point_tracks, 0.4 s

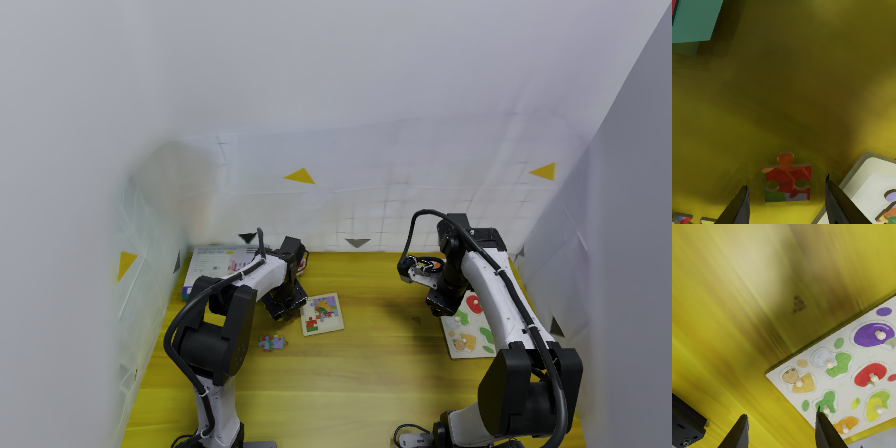R 235 184 802, -1 61 80, 53 -67 52, 38. L -129 234 942, -1 61 79, 83 -44 34, 43. Camera 903, 2 -62 -78
0: (454.4, 279.6, 0.707)
1: (434.8, 315.3, 0.787)
2: (444.3, 295.2, 0.817)
10: (282.5, 291.2, 0.847)
11: (297.9, 305.7, 0.953)
12: (277.0, 318.1, 0.931)

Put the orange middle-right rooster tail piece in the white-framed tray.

0: (454.4, 279.6, 0.707)
1: (434.7, 315.3, 0.787)
2: (444.3, 295.2, 0.817)
10: (283.4, 292.5, 0.852)
11: (298.4, 307.4, 0.958)
12: (277.5, 319.8, 0.935)
